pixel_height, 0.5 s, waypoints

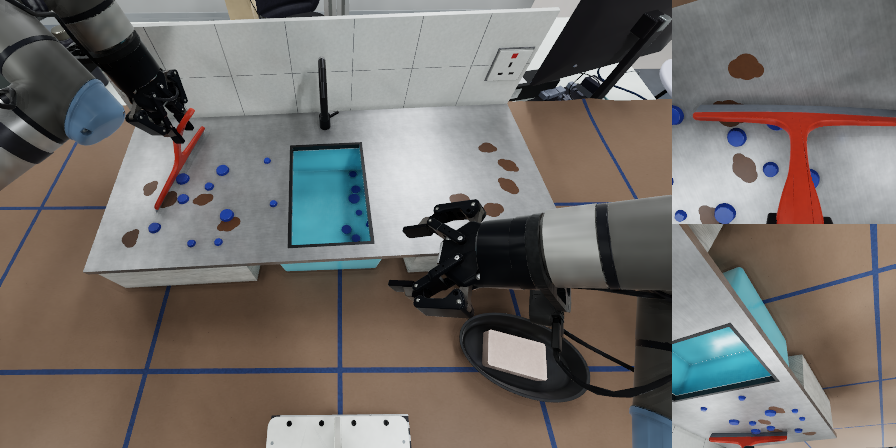R 85 394 166, -71 66 24, -32 1 -95, 80. L -305 440 453, 19 98 -6, 22 2 98, 35. Camera 700, -1 87 49, 100 1 0

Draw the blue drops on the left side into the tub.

R424270286500499499501 L201135260500501500465
